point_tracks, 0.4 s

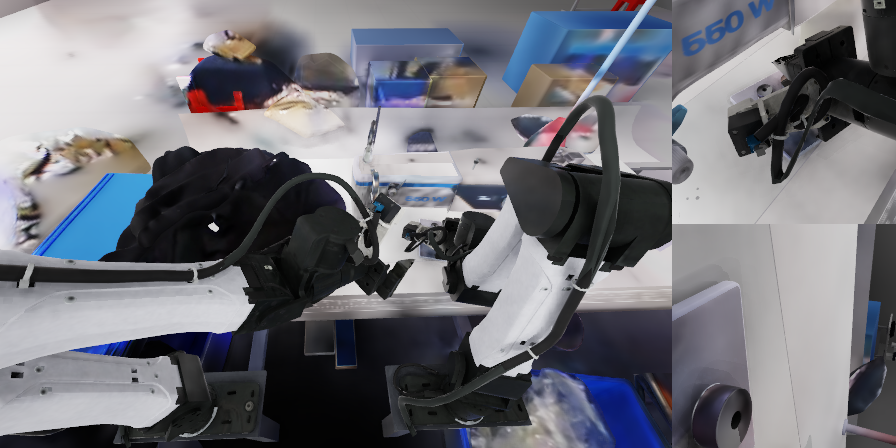R 280 4 682, 18 -43 88, 7 -89 -45, 23. L 91 39 482, 72 -19 67, 63 59 -51, 91. Camera 562, 0 -65 -76
0: (458.4, 250.3, 0.576)
1: (446.1, 232.9, 0.692)
2: (450.5, 217.7, 0.672)
10: (339.0, 266.0, 0.402)
11: (411.4, 267.4, 0.454)
12: (366.0, 227.5, 0.510)

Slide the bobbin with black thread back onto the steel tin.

0: (457.4, 253.6, 0.567)
1: (441.5, 234.4, 0.683)
2: (444.7, 222.7, 0.669)
10: (339.0, 265.9, 0.402)
11: (411.6, 267.6, 0.454)
12: (365.8, 227.5, 0.511)
